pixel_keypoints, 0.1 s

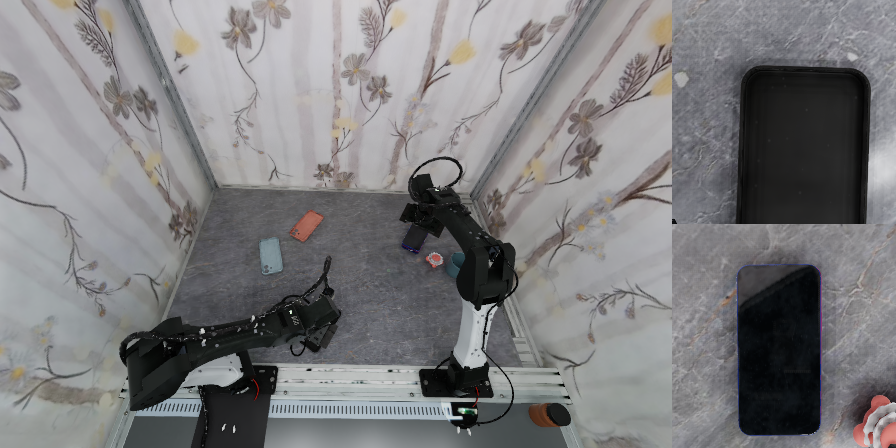R 305 4 969, 19 29 94, 85 42 -30, 95. L -60 300 826, 17 27 95, 85 45 -28, 95. Camera 891, 4 -60 -80

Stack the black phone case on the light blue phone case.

R588485500569491502601513498 L471651503499663500466630505
